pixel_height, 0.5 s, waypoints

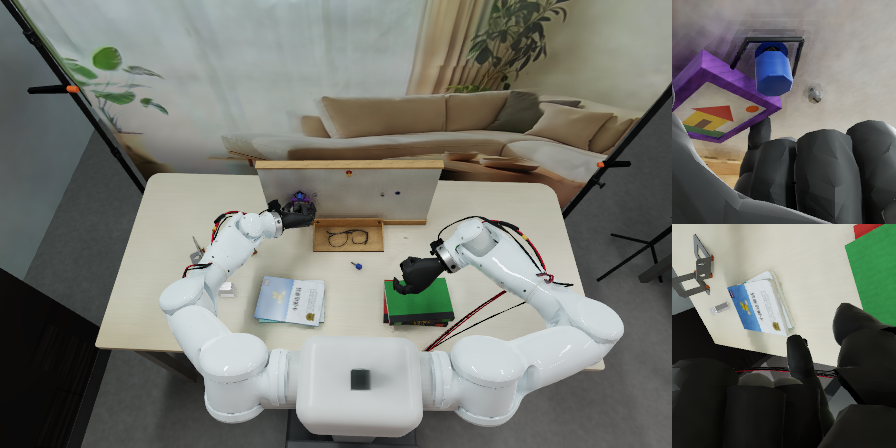R 171 1088 481, -21 96 17, 92 14 36, 31, tips -9 -133 192, -6 -170 191, -20 -127 109, -5 -129 101, 11 -124 92. L -134 1116 773, 4 37 93, 100 0 -4, 56, tips -39 99 194, -36 166 191, -34 122 110, -15 126 104, -3 128 97. Camera 1277, -2 85 52, 100 2 0

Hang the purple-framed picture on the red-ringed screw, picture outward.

R402278189500501500503t501500500i500501500 L302202164500499499493t500500500i500501500
